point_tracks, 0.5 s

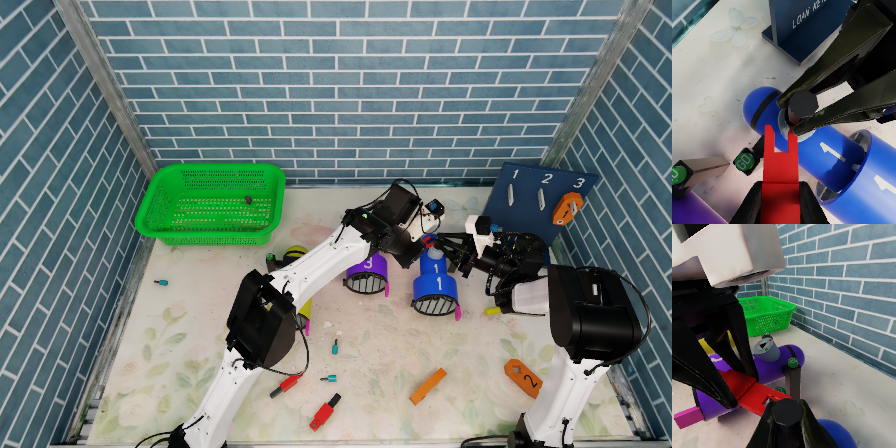R 243 37 913, -86 -39 33, 51 -66 55, 18. L 184 54 906, 56 20 80, 51 67 -53, 23. Camera 886, 0 -63 -78
0: (491.8, 261.5, 0.874)
1: (437.6, 245.4, 0.902)
2: (443.5, 234.3, 0.923)
10: (392.6, 238.5, 0.810)
11: (421.9, 254.4, 0.894)
12: (410.1, 241.1, 0.918)

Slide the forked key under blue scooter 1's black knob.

0: (491.9, 261.5, 0.874)
1: (439.1, 242.5, 0.908)
2: (442.3, 236.7, 0.919)
10: (400.6, 245.0, 0.823)
11: (424.4, 259.2, 0.913)
12: (419.3, 253.0, 0.924)
